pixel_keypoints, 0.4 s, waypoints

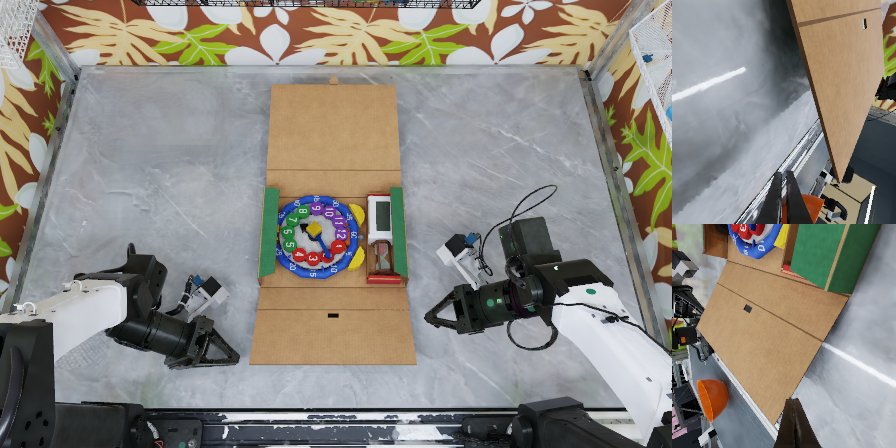R 154 147 772, -71 30 64, 69 8 72, 0. L -170 218 794, 79 43 44, 59 -33 -74, 0. Camera 854, 0 -41 -91

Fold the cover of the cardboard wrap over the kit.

R676651537602683511607684512 L327663500399699500393701500
